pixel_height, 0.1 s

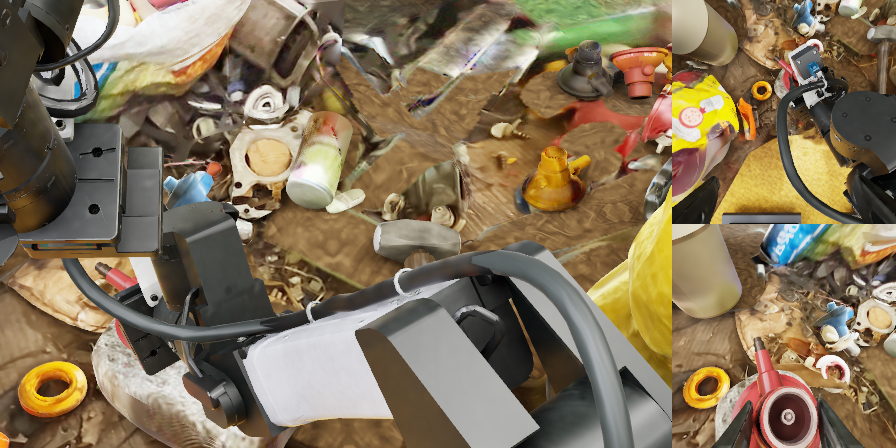R -118 591 537, -41 50 77, 82 -17 55, 43. L -145 387 391, -2 88 48, 100 -1 7, 92. Camera 735, 4 69 73, 100 -6 0

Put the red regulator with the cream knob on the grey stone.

R163313120496501500457 L055233348500500500500
